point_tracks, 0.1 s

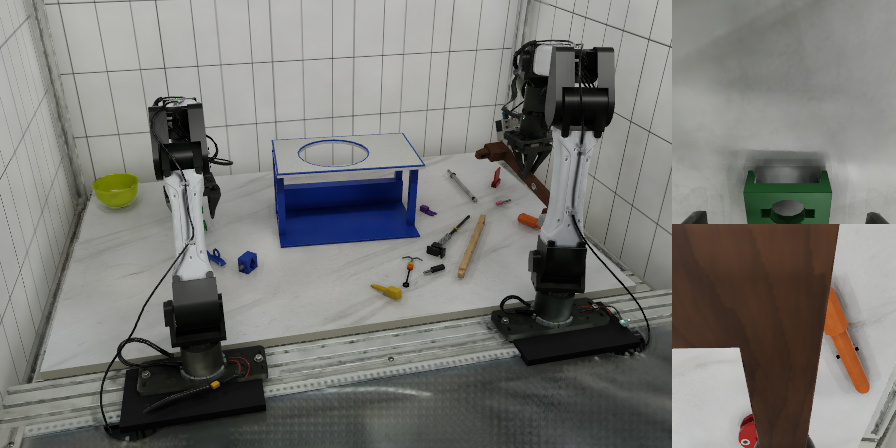R 408 -110 1298, 0 87 49, 94 -17 31, 12. L -317 -18 1367, 1 87 49, 94 -17 29, 70. Camera 685, 0 -87 -49
0: (535.5, 119.0, 1.239)
1: (520.2, 173.7, 1.293)
2: (532.7, 171.6, 1.302)
10: (188.7, 167.1, 1.309)
11: (215.1, 212.8, 1.380)
12: (175.1, 219.3, 1.354)

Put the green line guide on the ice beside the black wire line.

0: (535.4, 119.0, 1.239)
1: (522.5, 173.3, 1.295)
2: (530.4, 172.0, 1.301)
10: (189.1, 169.1, 1.309)
11: (215.7, 215.0, 1.379)
12: (175.3, 221.7, 1.352)
